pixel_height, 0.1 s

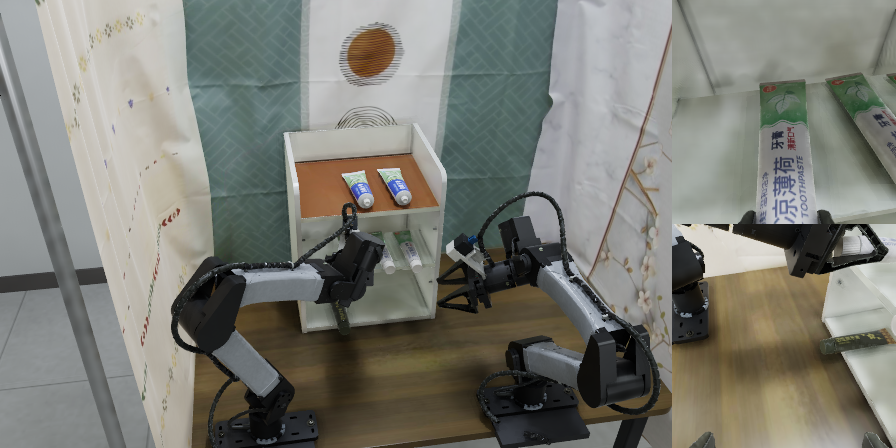R 210 845 1030, -91 40 10, 11 0 99, 71. L 18 845 1140, -2 35 94, 100 3 1, 28. Camera 1061, -1 55 83, 100 1 0

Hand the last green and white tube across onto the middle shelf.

R444292216499500499499 L342259216504489499472
